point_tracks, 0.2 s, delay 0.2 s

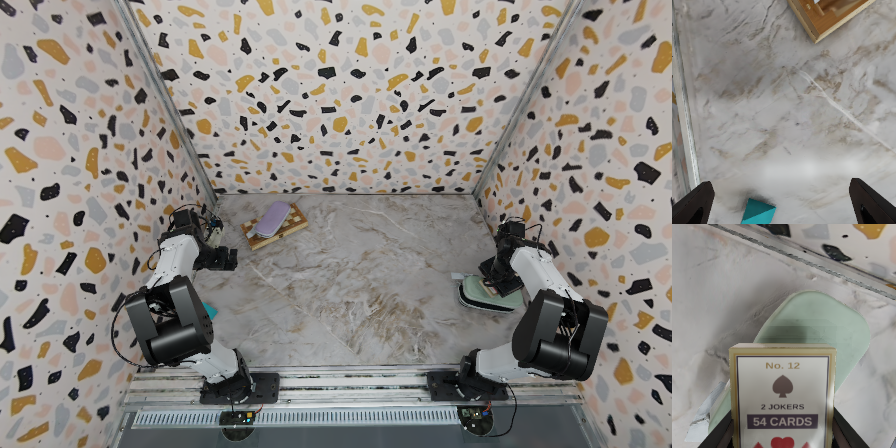R 488 182 846, 29 52 80, 36 72 -60, 57. L -363 124 870, 1 35 94, 100 2 -2, 94. Camera 870, 1 -64 -77
0: (504.0, 268.4, 0.749)
1: (487.7, 273.6, 0.869)
2: (505.6, 294.9, 0.823)
10: (202.5, 254.0, 0.758)
11: (238.1, 263.9, 0.869)
12: (202.0, 263.2, 0.871)

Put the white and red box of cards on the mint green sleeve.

0: (500.7, 272.3, 0.764)
1: (489.6, 282.6, 0.871)
2: (497.8, 292.3, 0.849)
10: (202.5, 254.1, 0.758)
11: (238.1, 264.0, 0.869)
12: (202.0, 263.2, 0.871)
